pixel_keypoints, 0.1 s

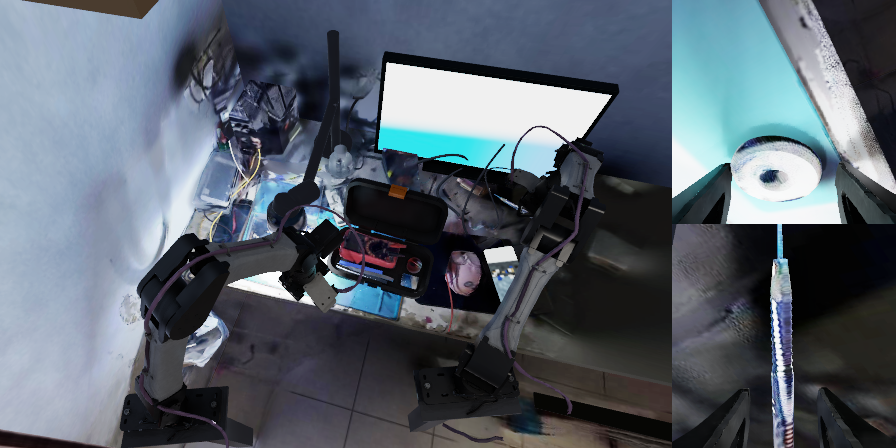R 519 -41 1097, -14 40 91, 67 -64 38, 35. L -76 143 989, -2 38 93, -70 66 -28, 54. Camera 937, -2 -53 -85

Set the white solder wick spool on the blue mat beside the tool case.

R714448503682487504690471501 L466565492459599494478571492
